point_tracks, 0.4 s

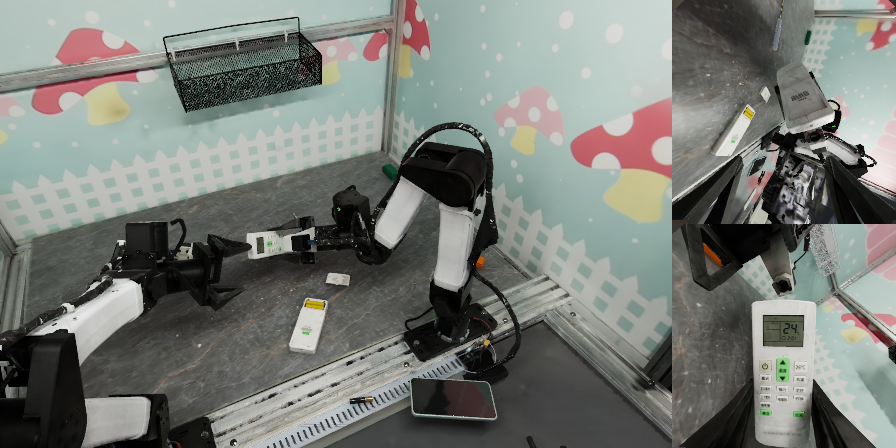R -133 42 942, -99 10 7, -10 -99 -1, 53. L -185 87 834, 74 -5 67, 21 -93 -30, 83. Camera 759, -1 -78 -63
0: (329.4, 237.8, 0.933)
1: (276.8, 259.6, 0.942)
2: (273.4, 226.6, 0.941)
10: (179.7, 276.6, 0.754)
11: (244.5, 244.4, 0.819)
12: (237.0, 292.0, 0.849)

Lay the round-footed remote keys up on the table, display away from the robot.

0: (323.8, 228.6, 0.921)
1: (275.1, 251.1, 0.952)
2: (277.0, 226.1, 0.981)
10: (215.0, 287.7, 0.732)
11: (277.2, 268.5, 0.817)
12: (246.4, 298.2, 0.852)
